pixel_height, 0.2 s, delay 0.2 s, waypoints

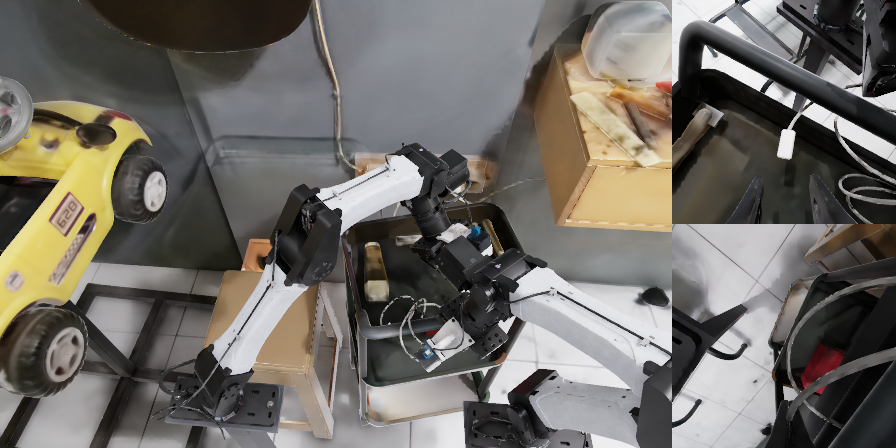R 169 811 349, -14 99 2, -55 -10 83, 2. L 184 780 478, 42 75 -52, -77 -1 -64, 35. Camera 887, -5 79 61, 100 6 0

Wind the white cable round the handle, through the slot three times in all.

R458344077500501500498 L457274103499499501499
